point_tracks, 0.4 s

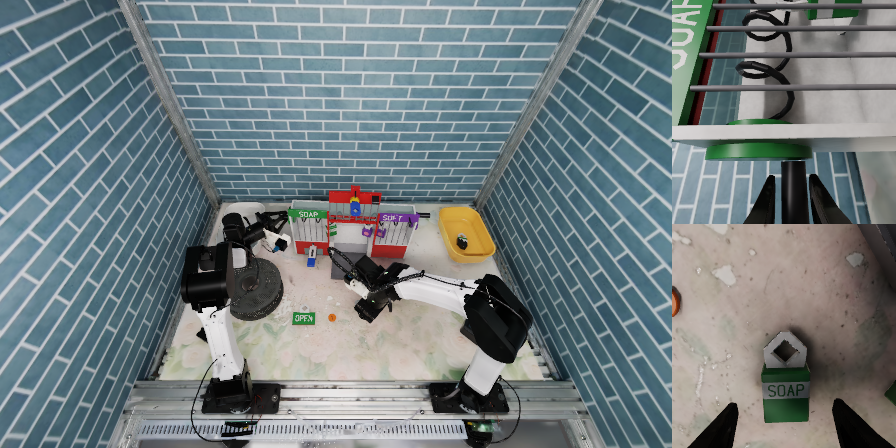R 104 266 891, -14 53 83, 66 -58 48, 68. L -178 -24 973, 77 -46 43, -2 67 74, 25. Camera 893, 1 -64 -77
0: (379.1, 295.5, 0.791)
1: (360.3, 317.9, 0.870)
2: (377.0, 297.9, 0.913)
10: (253.5, 233.4, 0.921)
11: (285.4, 221.4, 0.990)
12: (283.9, 212.4, 0.956)

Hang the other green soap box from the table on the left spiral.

0: (377.5, 297.4, 0.805)
1: (359.2, 319.6, 0.883)
2: (375.9, 299.6, 0.926)
10: (253.4, 233.4, 0.920)
11: (285.6, 221.6, 0.988)
12: (284.1, 212.7, 0.954)
